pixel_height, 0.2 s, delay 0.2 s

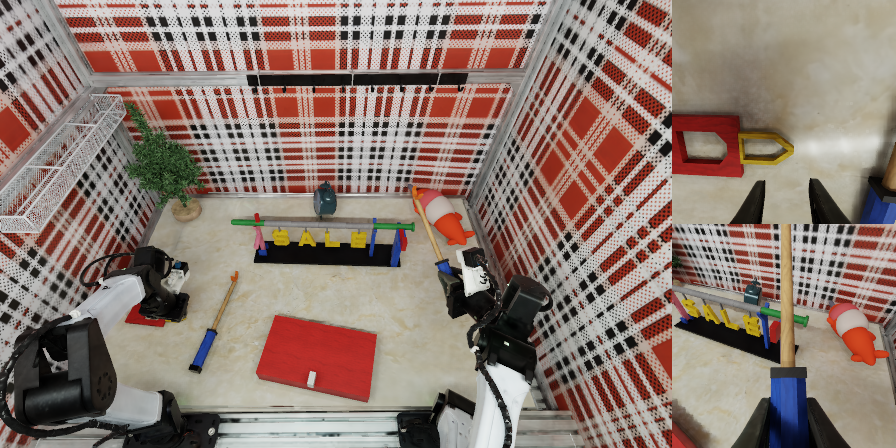R 252 632 389, -32 34 88, 94 -1 35, 24. L -425 827 389, -5 98 18, 99 7 -12, 32. Camera 882, 0 76 65, 100 0 0

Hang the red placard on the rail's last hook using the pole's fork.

R449274250500500500476 L179315035500500500501
